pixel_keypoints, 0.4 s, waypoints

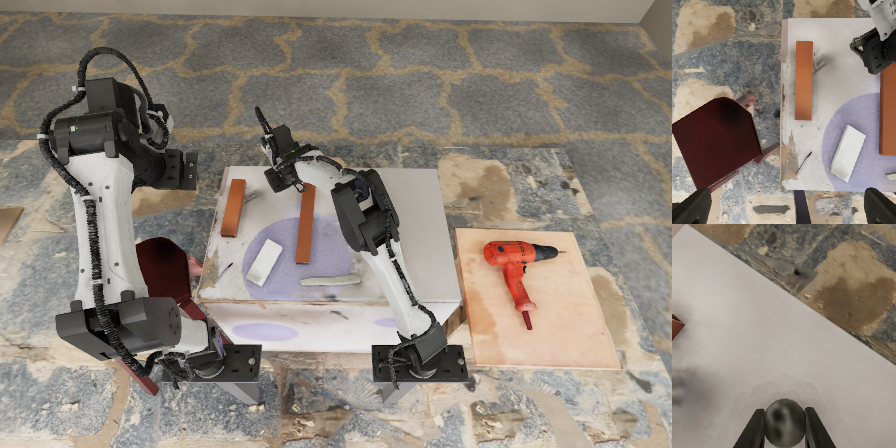R -161 -128 1057, -34 6 94, 81 -48 33, 25. L -318 -89 707, -3 8 100, 100 1 3, 94. Camera 1007, 2 -55 -84

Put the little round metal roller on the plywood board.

R465411465449417470455413463 L305408500
